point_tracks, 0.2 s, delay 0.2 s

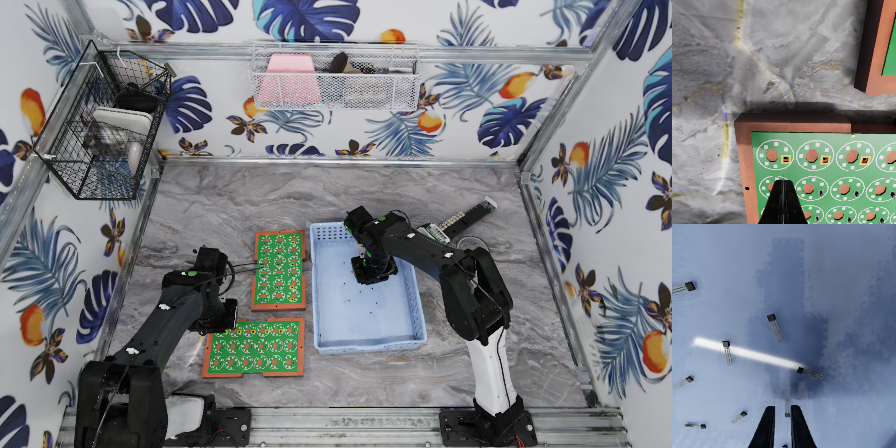R 89 145 1048, -4 54 84, 96 -20 18, 12. L -265 234 936, -3 50 86, 100 0 4, 2. Camera 981, 2 -55 -84
0: (376.0, 258.1, 0.947)
1: (364.4, 281.6, 1.045)
2: (376.2, 278.7, 1.051)
10: (208.3, 308.6, 0.833)
11: (225.6, 325.4, 0.937)
12: (216.0, 325.5, 0.936)

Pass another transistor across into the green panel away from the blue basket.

0: (376.1, 259.0, 0.952)
1: (365.3, 281.9, 1.051)
2: (376.9, 279.1, 1.056)
10: (210.0, 307.9, 0.842)
11: (226.7, 325.5, 0.945)
12: (218.1, 325.6, 0.944)
